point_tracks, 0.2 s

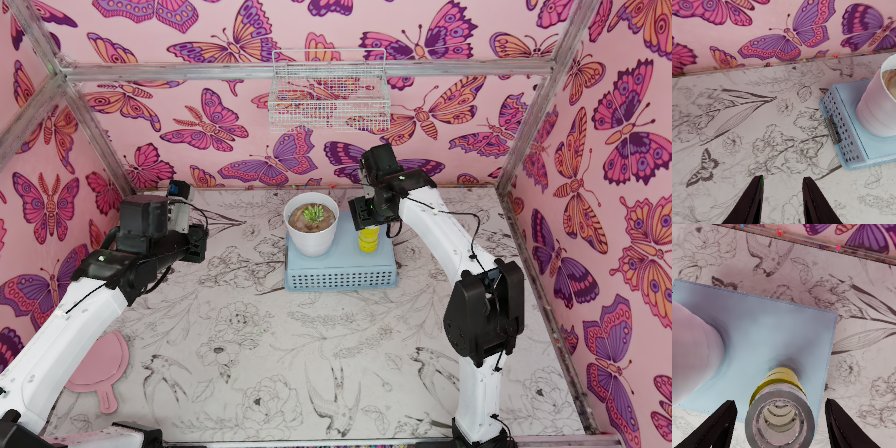R 81 -19 918, -14 17 98, 96 -22 17, 67. L -283 17 809, 13 -22 97, 99 12 -11, 30. Camera 892, 0 -63 -77
0: (384.1, 204.6, 0.800)
1: (353.0, 219.8, 0.910)
2: (388.6, 211.9, 0.925)
10: (165.8, 248.7, 0.693)
11: (209.6, 233.6, 0.806)
12: (186.3, 230.6, 0.811)

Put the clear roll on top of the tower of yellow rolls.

0: (384.5, 204.0, 0.798)
1: (353.1, 219.6, 0.907)
2: (389.1, 211.5, 0.923)
10: (165.9, 248.7, 0.693)
11: (209.7, 233.6, 0.806)
12: (186.2, 230.6, 0.811)
